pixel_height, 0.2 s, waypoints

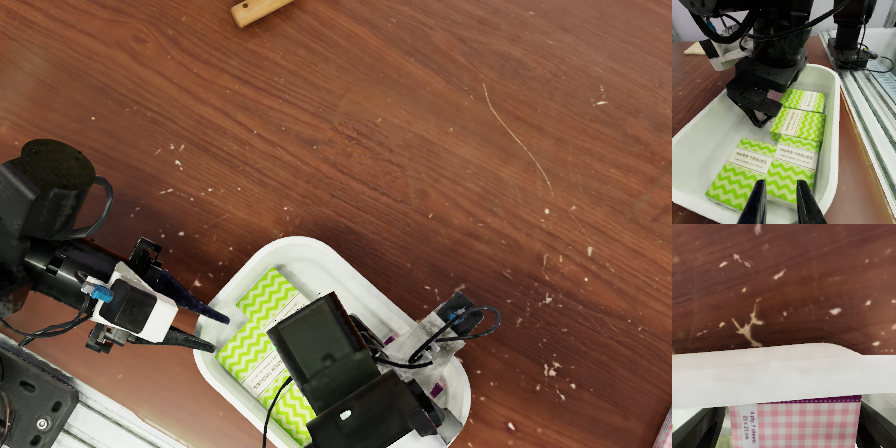R 50 753 3, 18 97 16, 71 -1 -71, 86. L -116 695 48, 87 31 -39, -43 6 -90, 20. Camera 774, 0 98 21, 100 0 0

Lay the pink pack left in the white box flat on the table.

R390383027502499501499 L203333064499496508501
